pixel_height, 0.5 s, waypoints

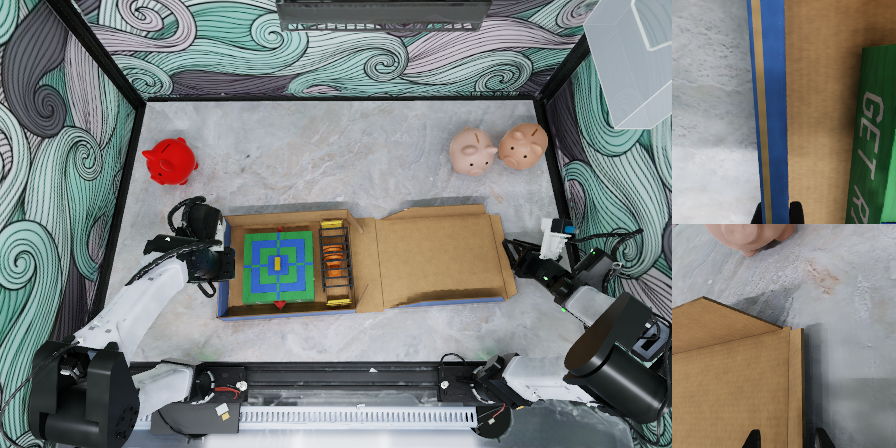R 412 851 268, -36 53 77, 88 47 8, 26. L -261 844 206, -2 99 13, 100 1 6, 9. Camera 893, 0 94 35, 100 0 0

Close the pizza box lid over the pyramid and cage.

R508250026499503501501 L223269050499496498491
